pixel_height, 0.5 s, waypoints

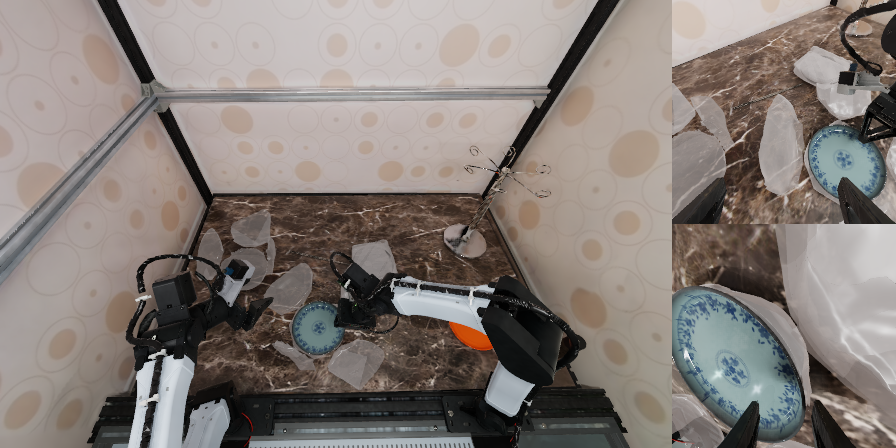R 24 760 266, -43 90 -1, 90 43 2, 34. L -186 604 290, 56 50 66, 76 0 -65, 83. Camera 795, 1 77 64, 100 -1 0

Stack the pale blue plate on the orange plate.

R344327018499502497499 L257291191500500500499
